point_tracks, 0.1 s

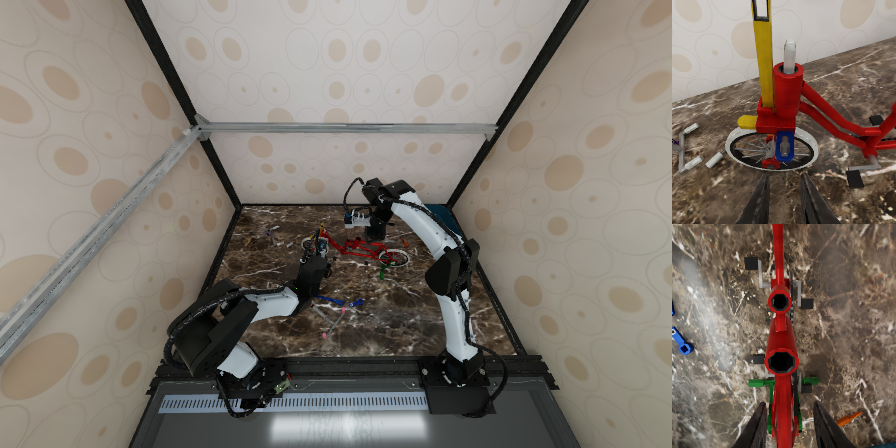R 123 52 767, -19 59 78, 18 -76 62, 34. L -68 107 777, 6 -50 87, 96 26 9, 23. Camera 793, 1 -65 -76
0: (380.3, 218.3, 0.673)
1: (368.2, 243.9, 0.750)
2: (369.4, 232.1, 0.784)
10: (313.3, 274.5, 0.673)
11: (323.6, 253.4, 0.778)
12: (312.7, 250.6, 0.775)

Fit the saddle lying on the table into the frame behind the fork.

0: (381.3, 214.6, 0.666)
1: (368.4, 240.3, 0.745)
2: (369.6, 228.4, 0.778)
10: (313.2, 274.5, 0.673)
11: (323.7, 253.4, 0.778)
12: (312.7, 250.6, 0.775)
